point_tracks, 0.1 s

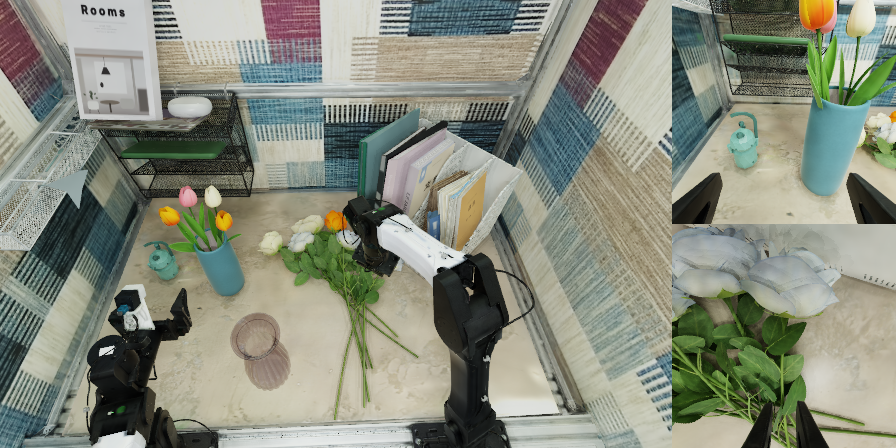R 108 113 922, 14 45 88, 85 40 -34, 20. L -375 153 761, -5 -71 70, 100 -4 3, 92. Camera 886, 0 -63 -78
0: (375.9, 249.7, 0.816)
1: (370.8, 264.4, 0.928)
2: (384.5, 271.1, 0.915)
10: (141.6, 349.7, 0.677)
11: (186.9, 294.6, 0.763)
12: (133.5, 297.0, 0.760)

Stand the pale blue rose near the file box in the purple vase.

0: (374.0, 256.8, 0.842)
1: (369.4, 270.4, 0.954)
2: (382.7, 277.2, 0.941)
10: (141.5, 349.7, 0.677)
11: (186.9, 294.6, 0.763)
12: (133.5, 297.0, 0.760)
